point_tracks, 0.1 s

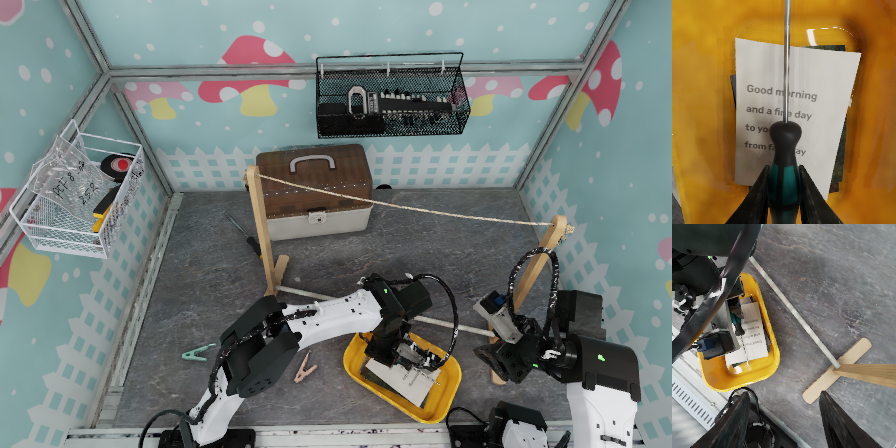R 295 230 729, -37 15 92, 77 -51 39, 60. L 131 304 868, 22 68 70, -53 69 -50, 24. Camera 930, 0 -61 -79
0: (542.9, 353.1, 0.619)
1: (476.1, 356.3, 0.714)
2: (501.1, 330.3, 0.745)
10: (386.1, 331.0, 0.784)
11: (388.4, 364.6, 0.857)
12: (397.2, 348.0, 0.879)

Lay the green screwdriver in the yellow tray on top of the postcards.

0: (542.9, 353.0, 0.619)
1: (476.0, 356.3, 0.714)
2: (501.1, 330.2, 0.745)
10: (384.9, 335.1, 0.801)
11: (387.3, 366.2, 0.876)
12: (393.6, 354.4, 0.892)
